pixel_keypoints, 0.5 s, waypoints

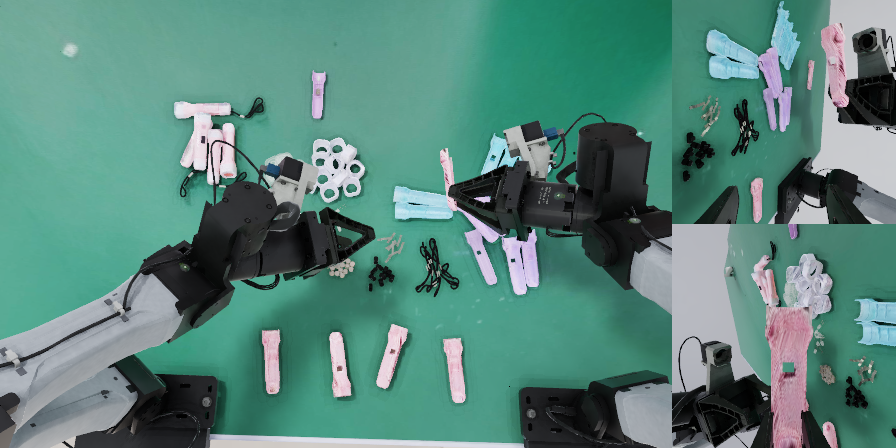R 162 -37 717, -86 -14 50, 40 43 81, 18. L 25 21 708, 87 -10 49, 45 -28 -85, 55. Camera 819, -1 -30 -95

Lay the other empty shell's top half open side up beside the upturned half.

R792472478700460549710466524 L492665436568644523513631490
